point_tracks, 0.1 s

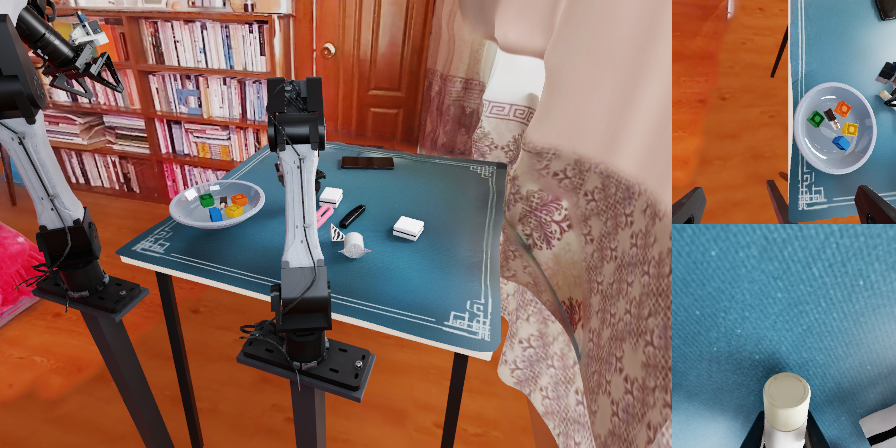R -83 -46 1006, 0 85 53, 81 -31 49, 23. L -509 -291 850, 35 45 82, 92 0 -39, 95. Camera 515, 0 -84 -54
0: (301.3, 162.8, 0.943)
1: (296.5, 208.7, 0.996)
2: (310.8, 203.9, 1.017)
10: (49.5, 44.6, 0.751)
11: (120.6, 86.5, 0.828)
12: (84.4, 93.6, 0.873)

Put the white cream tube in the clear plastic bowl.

0: (297.0, 159.8, 0.949)
1: (293.5, 205.6, 1.001)
2: (305.5, 201.8, 1.019)
10: (49.6, 44.6, 0.751)
11: (120.7, 86.5, 0.828)
12: (84.5, 93.6, 0.872)
